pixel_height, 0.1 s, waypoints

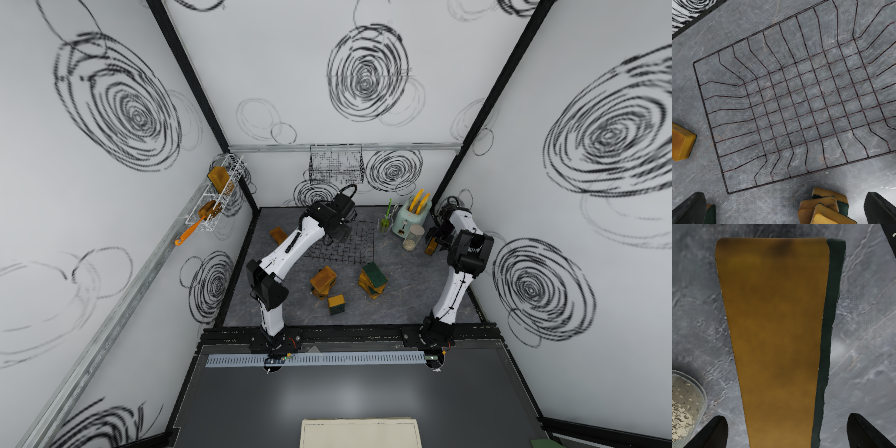R 508 822 538, -1 100 -1, 79 0 -61, 69. L -13 618 481, 1 85 53, 87 25 -42, 92. Camera 889, 0 77 64, 100 0 0

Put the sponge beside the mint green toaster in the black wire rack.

R433246056502497499501 L333230270501499500500
